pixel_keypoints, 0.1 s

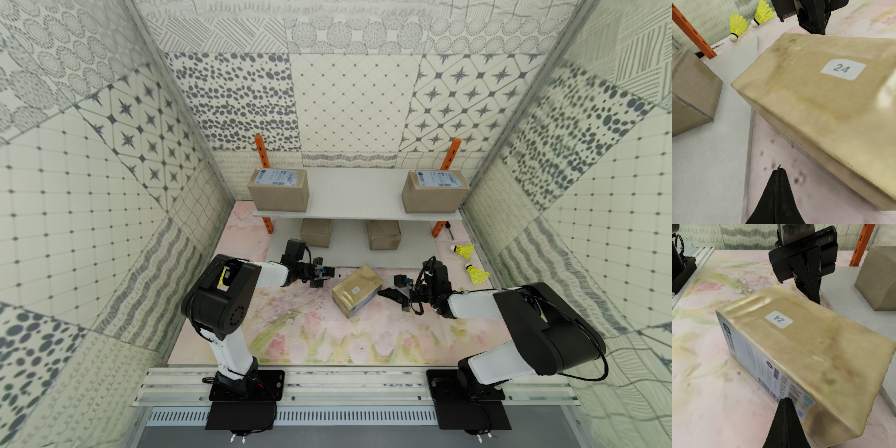R 152 234 725, -93 11 35, 13 -80 59, 0. L 4 186 776, 90 21 37, -10 95 -30, 0. Camera 783, 0 -63 -77

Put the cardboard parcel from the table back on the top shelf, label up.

R592598509554604509553595505 L459583467491596464492583463
